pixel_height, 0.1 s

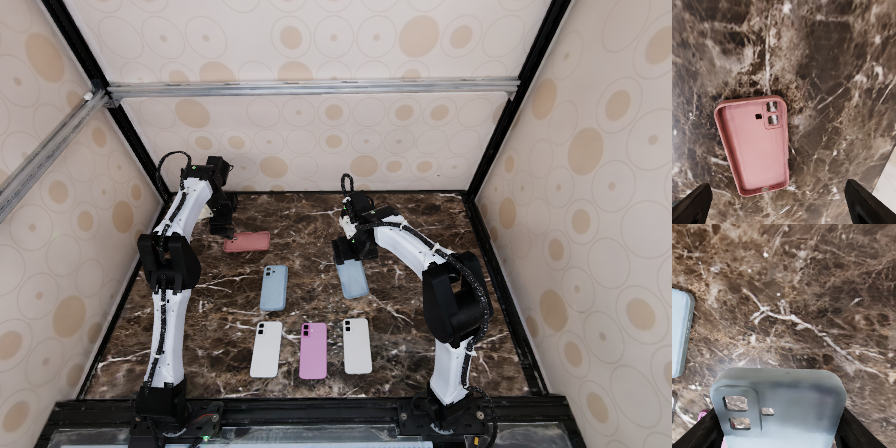R 32 766 512, -28 93 23, 93 21 31, 74. L -336 790 659, 2 98 18, -4 -18 98, 94. Camera 885, 0 77 64, 100 0 0

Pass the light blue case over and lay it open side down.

R353259104480516483488 L229231078489497502501
